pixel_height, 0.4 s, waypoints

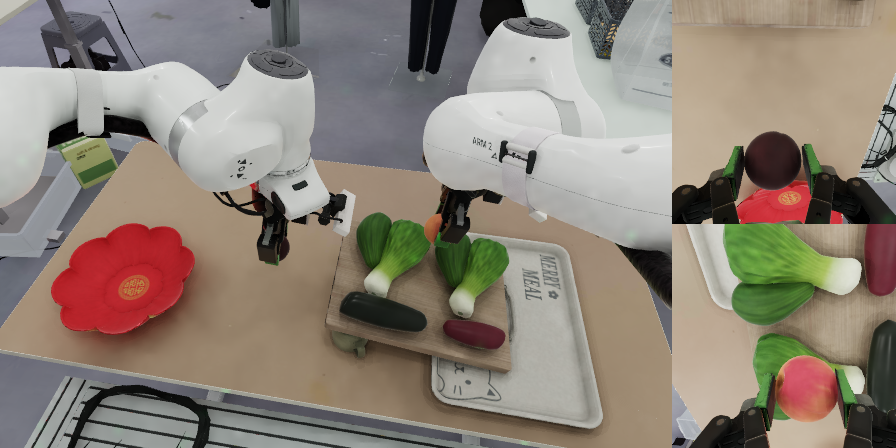R 174 553 471, -10 99 4, -17 2 -98, 49. L -102 593 466, -11 99 2, -16 0 -99, 51. Camera 744, 0 75 66, 100 0 0

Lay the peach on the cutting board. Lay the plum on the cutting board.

R440270120500500501461 L278246152500500500459
